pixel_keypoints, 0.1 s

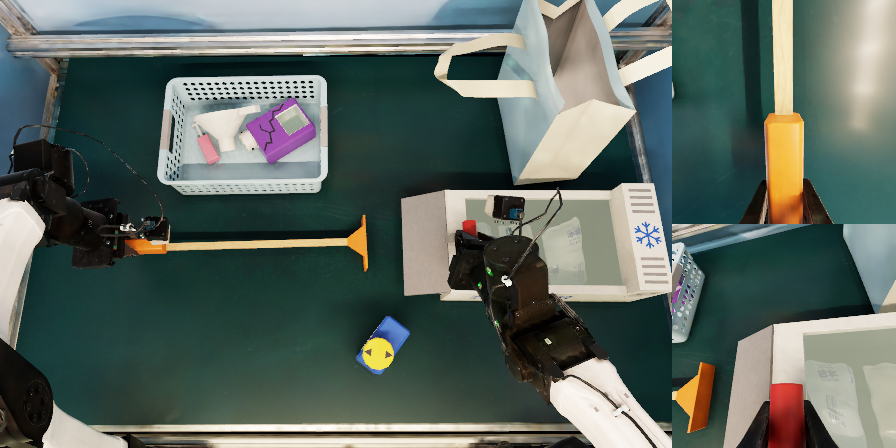R 206 23 753, -12 -52 84, 98 6 18, 20. L -346 35 809, 23 26 94, 4 96 -27, 22. Camera 853, -1 -29 -96

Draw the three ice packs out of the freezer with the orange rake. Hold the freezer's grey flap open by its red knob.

R683596504635518493645520494 L240505489293543492294526485
